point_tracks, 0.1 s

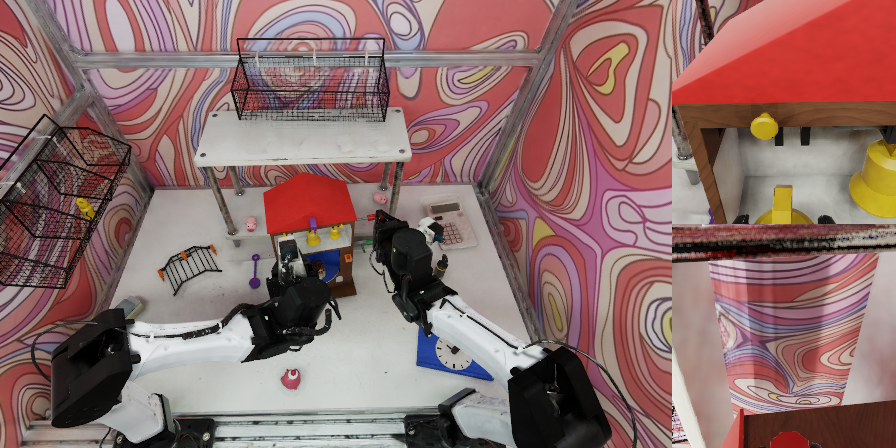R 100 -15 797, -20 -67 72, 4 72 69, 14. L -99 68 768, -19 -67 71, 98 -15 12, 27. Camera 873, -1 -63 -78
0: (397.2, 256.1, 0.711)
1: (380.5, 211.6, 0.785)
2: (379.8, 222.7, 0.809)
10: (296.8, 300.8, 0.683)
11: (301.4, 253.5, 0.771)
12: (279.8, 257.0, 0.765)

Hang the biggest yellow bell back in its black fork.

0: (397.9, 255.9, 0.711)
1: (381.4, 211.8, 0.787)
2: (380.8, 222.0, 0.808)
10: (300.1, 295.4, 0.687)
11: (300.6, 249.2, 0.774)
12: (283.9, 252.3, 0.770)
